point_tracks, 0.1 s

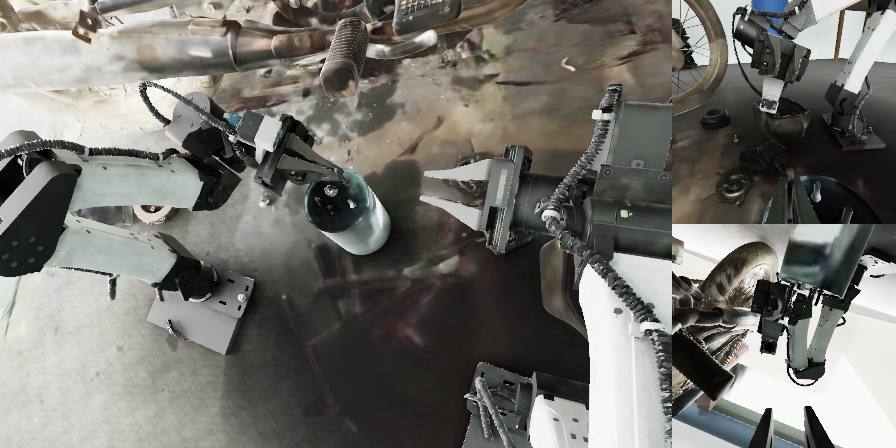R 107 -40 487, -86 -19 48, -14 98 12, 22. L -4 -69 590, 87 30 -39, -38 92 -12, 4. Camera 712, -30 -26 -92
0: (555.0, 205.7, 0.429)
1: (437.8, 168.1, 0.484)
2: (431.1, 206.5, 0.489)
10: (259.7, 149.9, 0.636)
11: (329.6, 180.1, 0.588)
12: (336.5, 163.5, 0.591)

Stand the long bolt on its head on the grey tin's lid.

10: (259.3, 154.5, 0.637)
11: (329.8, 183.0, 0.590)
12: (335.5, 169.3, 0.592)
